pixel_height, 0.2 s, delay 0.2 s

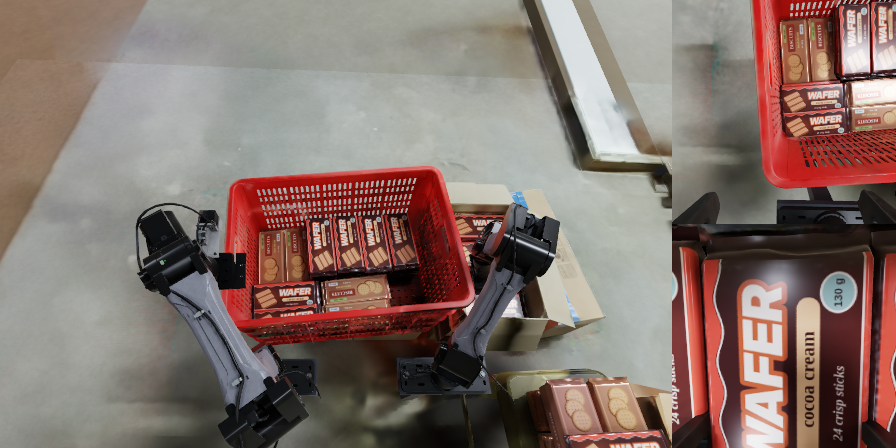R 454 1080 399, 35 94 1, -1 1 -100, 81. L -244 716 282, -1 93 36, 100 0 3, 91. Camera 1480, 0 88 48, 100 0 0

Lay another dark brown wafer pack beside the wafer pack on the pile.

R484281394499499501497 L219271765500500500501
